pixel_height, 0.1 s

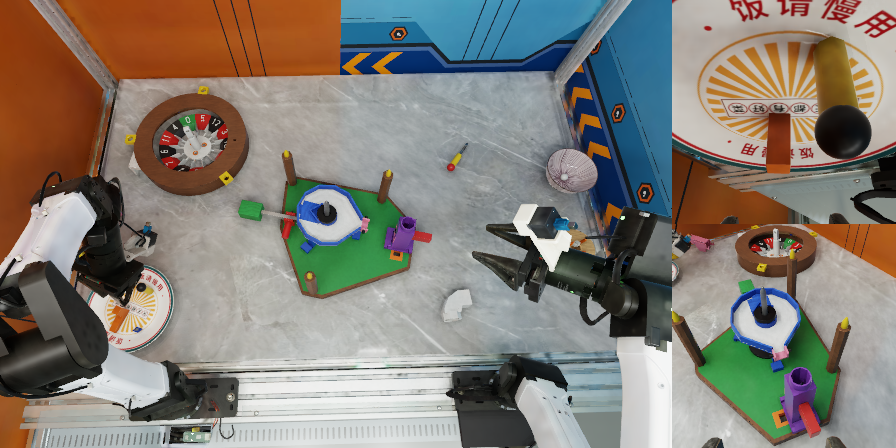R 230 562 186, -77 42 48, 53 0 85, 44. L -419 754 142, -21 86 -46, 92 2 -38, 39. Camera 837, 0 93 36, 100 0 0

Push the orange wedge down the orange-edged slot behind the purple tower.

R489243274500500500499 L116301062501501499499
